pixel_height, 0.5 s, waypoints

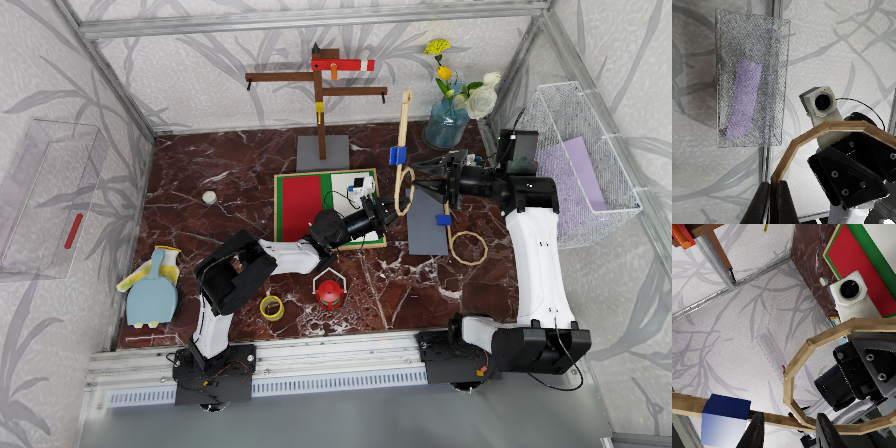R 159 625 430, -88 31 35, 10 86 -51, 35. L 149 728 425, 90 -27 33, -30 -95 5, 7. Camera 987, -1 89 45, 100 1 0

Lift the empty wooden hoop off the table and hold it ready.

R405171352500505499499 L405203259500500500493
